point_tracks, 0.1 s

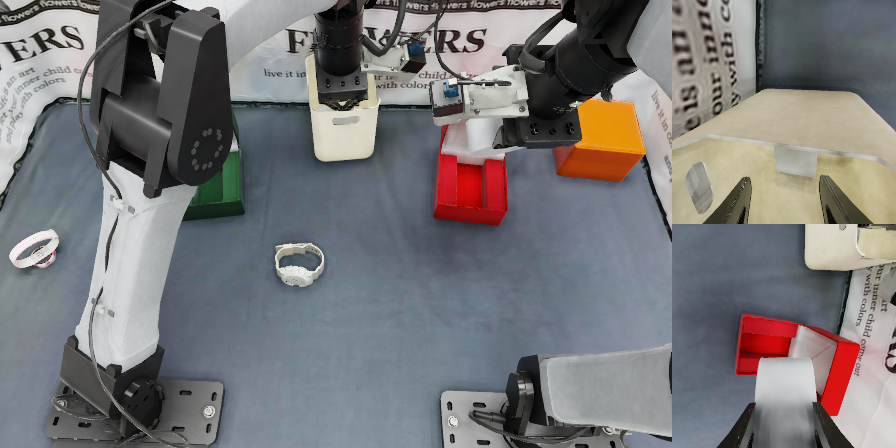R 190 -113 547, -17 18 97, -8 -98 16, 39. L 8 -196 710, 3 28 96, 9 96 -28, 50. Camera 607, -1 -51 -86
0: (566.7, 76.9, 0.431)
1: (503.6, 150.8, 0.542)
2: (496.8, 102.3, 0.552)
10: (339.6, 41.9, 0.595)
11: (343.2, 114.4, 0.701)
12: (339.0, 73.7, 0.720)

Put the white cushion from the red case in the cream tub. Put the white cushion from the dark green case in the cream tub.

0: (566.7, 76.7, 0.431)
1: (503.3, 148.4, 0.543)
2: (497.1, 104.7, 0.552)
10: (335.8, 4.9, 0.534)
11: (345.0, 82.5, 0.645)
12: (339.0, 40.1, 0.658)
